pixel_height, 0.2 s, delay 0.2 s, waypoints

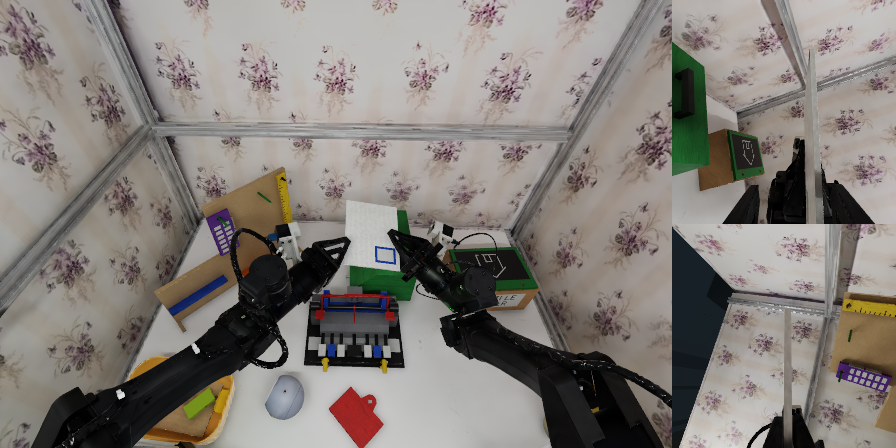R 117 510 458, -69 -32 64, -21 94 25, 3. L 8 508 424, 69 -1 72, 23 -94 -24, 44. Camera 851, 0 72 70, 100 1 0

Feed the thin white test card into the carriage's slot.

R393236340500501500497 L352234359503500499499
